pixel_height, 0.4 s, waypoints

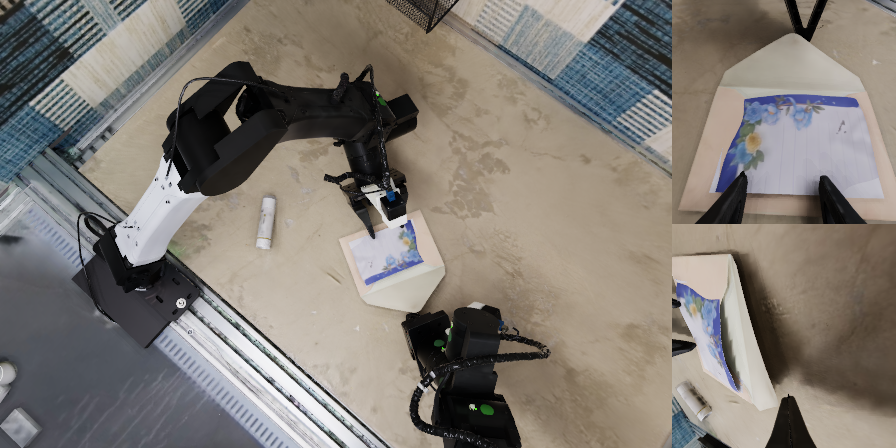R 134 740 4, -20 84 50, 31 54 -78, 0. L 92 751 167, 31 57 -76, -93 0 -38, 51. Camera 771, 1 98 22, 100 -1 0

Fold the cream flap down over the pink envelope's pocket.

R405285059500501502500 L384227007503501502498
